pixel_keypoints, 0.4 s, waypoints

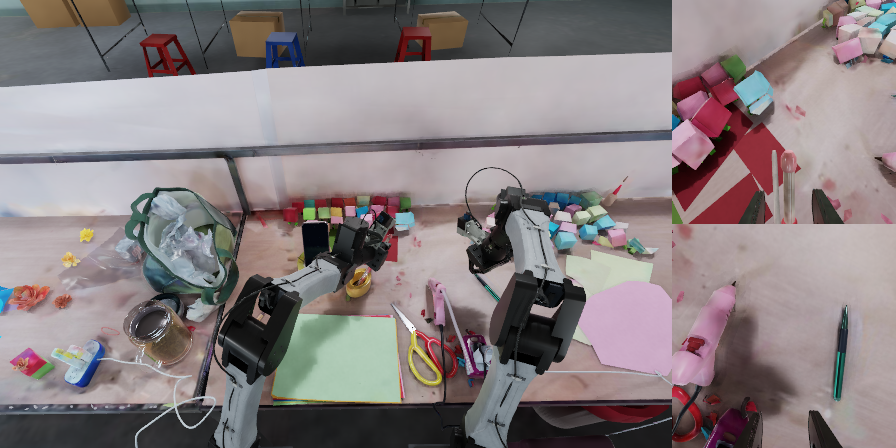R 366 112 849, -5 56 83, 90 -33 27, 30. L 132 54 909, 63 -17 76, 70 55 -46, 30. Camera 860, -2 -67 -74

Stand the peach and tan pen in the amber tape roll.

R662529500632571499649558501 L500557441534553449518534455
